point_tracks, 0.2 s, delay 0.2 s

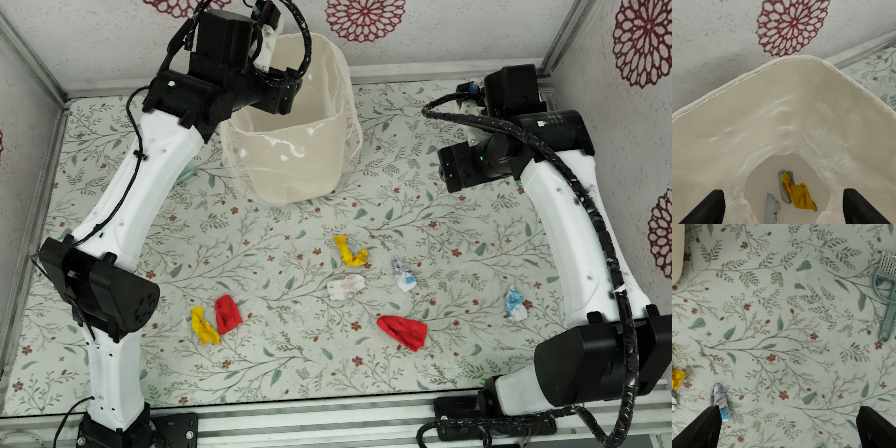R 217 -95 778, -8 1 100, 96 -27 8, 80. L -99 -243 791, 33 -38 86, 91 37 -19, 71. Camera 888, -1 -43 -90
0: (499.8, 154.4, 0.659)
1: (439.9, 174.1, 0.774)
2: (497.1, 158.1, 0.782)
10: (239.4, 86.5, 0.687)
11: (300.6, 86.0, 0.782)
12: (252.2, 68.9, 0.800)

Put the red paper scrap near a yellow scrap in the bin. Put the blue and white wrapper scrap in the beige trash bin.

0: (554.4, 213.3, 0.663)
1: (490.5, 232.5, 0.779)
2: (549.3, 220.6, 0.784)
10: (204.3, 95.7, 0.609)
11: (274.8, 94.0, 0.707)
12: (220.2, 74.8, 0.721)
